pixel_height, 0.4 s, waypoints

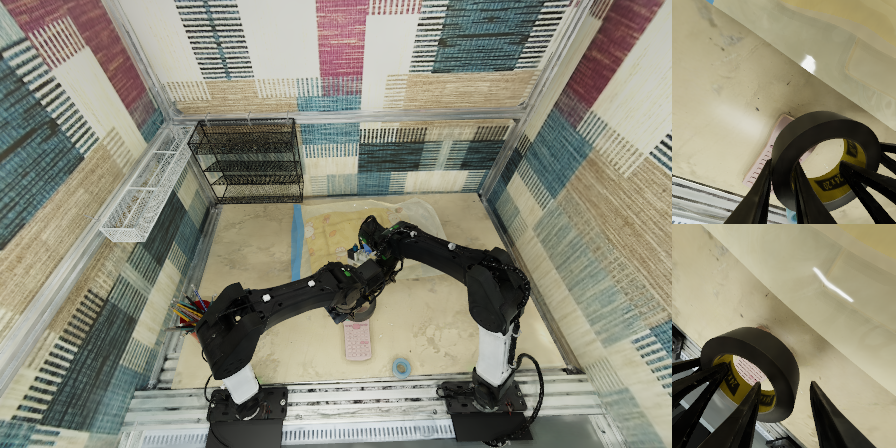R 83 785 393, -28 94 -16, 71 32 63, 49. L 11 783 338, 1 98 22, 81 -14 57, 21. Camera 874, -2 77 64, 100 2 0

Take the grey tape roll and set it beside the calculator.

R369292087500500500482 L345309091500500500495
